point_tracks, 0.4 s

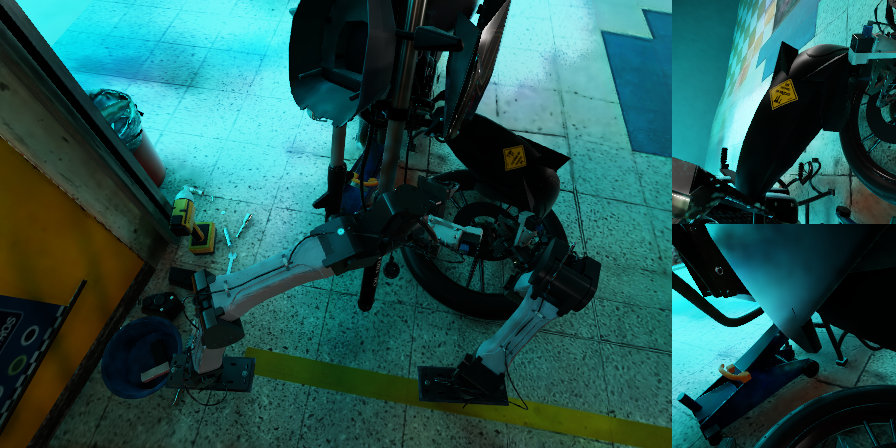R 447 -7 1027, -41 -79 47, 90 -26 35, 46. L 213 -31 694, 79 -30 54, -3 86 52, 92. Camera 1268, -1 -49 -87
0: (522.7, 256.9, 0.971)
1: (486.2, 224.5, 1.015)
2: (503.9, 218.5, 1.038)
10: (404.8, 227.0, 0.629)
11: (442.8, 232.6, 0.723)
12: (453.7, 180.7, 0.665)

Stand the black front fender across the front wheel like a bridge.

0: (519.6, 256.5, 0.979)
1: (483.5, 224.6, 1.024)
2: (501.4, 218.1, 1.045)
10: (404.7, 227.0, 0.629)
11: (442.9, 232.7, 0.723)
12: (453.7, 180.6, 0.665)
